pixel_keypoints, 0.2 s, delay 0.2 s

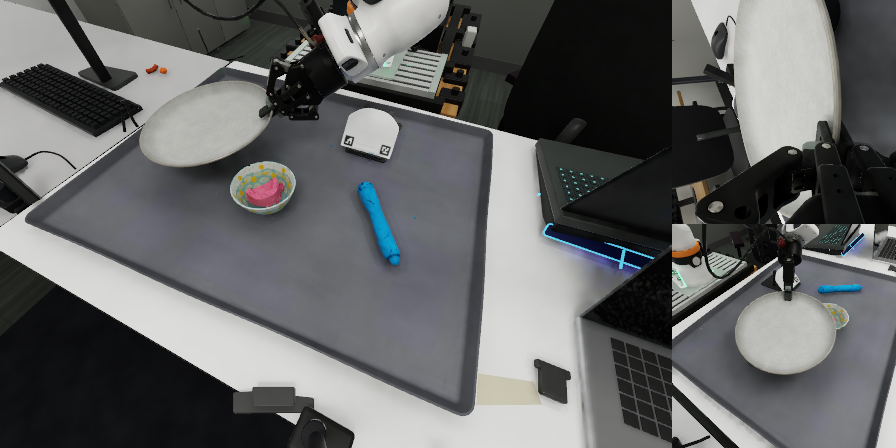R -134 -215 517, -84 37 39, 53 42 74, 8. Camera 421, 2 -56 -83

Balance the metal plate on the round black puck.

R469254579420304567426314555
